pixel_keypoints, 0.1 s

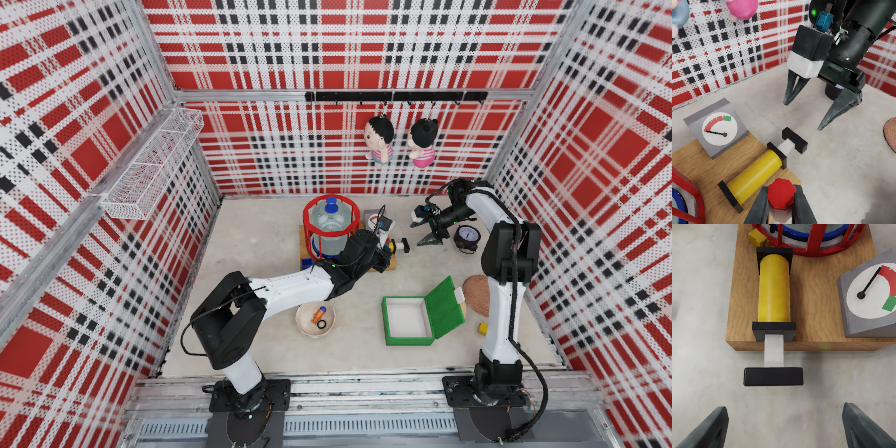R 277 34 929, -71 48 52, -10 -79 60, 74. L 142 53 791, 59 -31 74, 78 48 -41, 16. Camera 837, 1 -66 -75

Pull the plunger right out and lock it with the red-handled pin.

R612495515586541503576505515 L528553500552530504546525496
